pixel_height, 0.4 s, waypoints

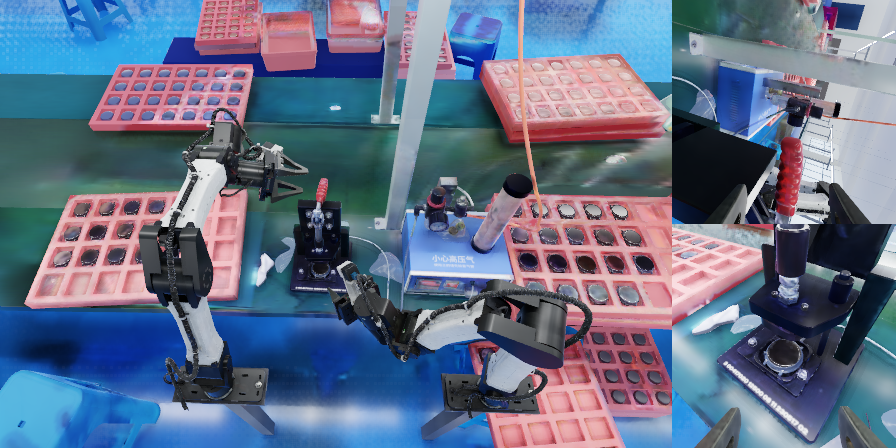R 13 880 417, -51 38 77, 83 -2 56, 64. L -84 699 595, 96 29 7, 27 -94 19, 55. Camera 978, 0 83 56, 100 0 0

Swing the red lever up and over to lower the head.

R376292119472494475489 L322183272498515511498
